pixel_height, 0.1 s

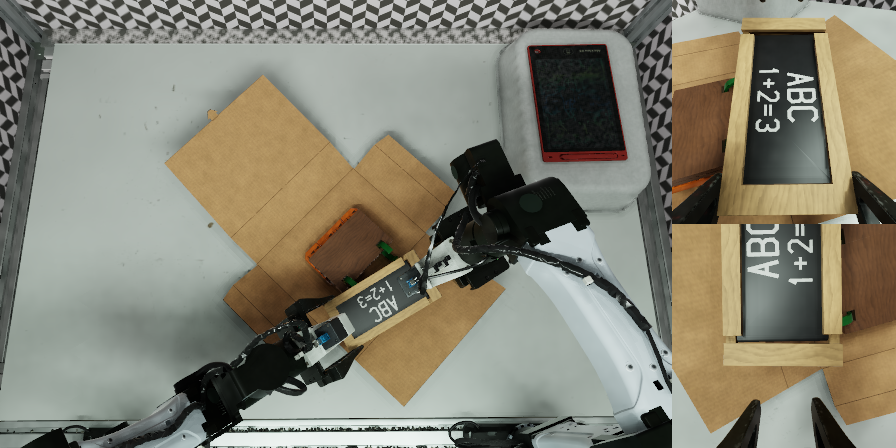R 170 728 128, -20 98 -5, -51 -5 86, 36. L 15 785 36, 75 45 48, 51 5 -86, 84. Camera 851, 1 97 25, 100 -1 0

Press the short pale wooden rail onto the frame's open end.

R445261122500500500499 L343324070502500498485
